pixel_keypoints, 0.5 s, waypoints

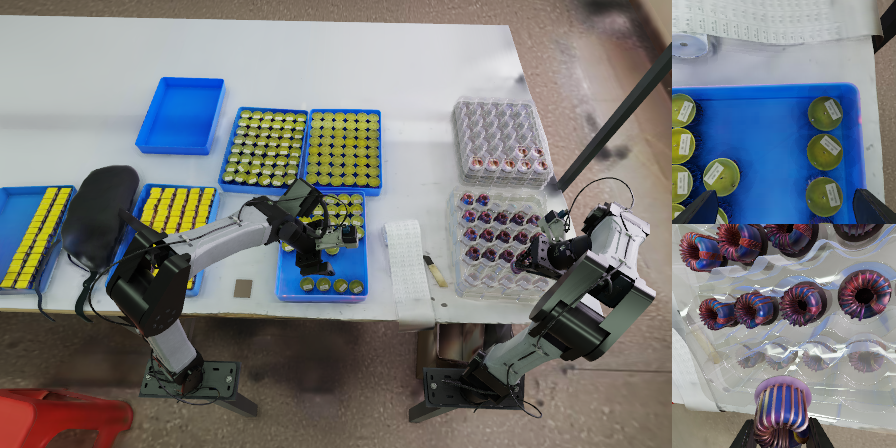R 433 96 902, -35 30 89, 90 38 22, 29. L -12 78 922, 55 43 72, -3 86 -50, 80. Camera 913, 0 -51 -86

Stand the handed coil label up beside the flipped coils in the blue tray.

R669549504611529461616541479 L475501544518561470527501480
